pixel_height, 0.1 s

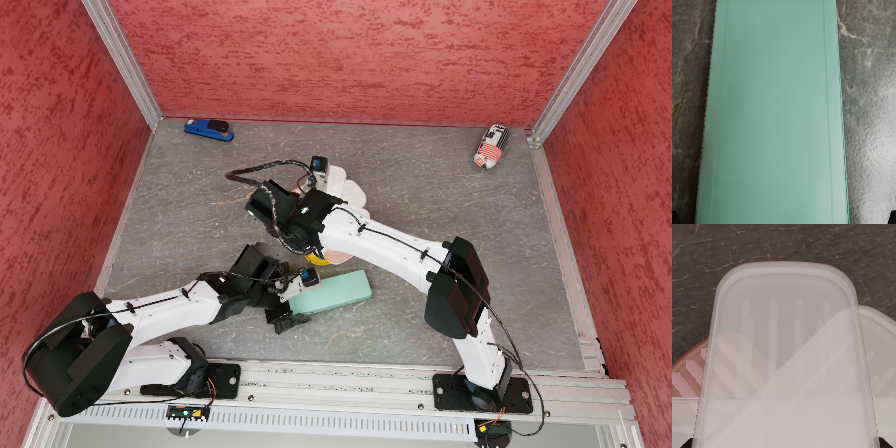R -26 725 472, 17 65 74, 98 -2 -21, 76. L -71 885 318, 61 78 17, 27 0 -96, 94. Camera 916, 1 86 51, 100 -1 0

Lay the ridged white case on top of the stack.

R321205191500500500490 L301300032500500500496
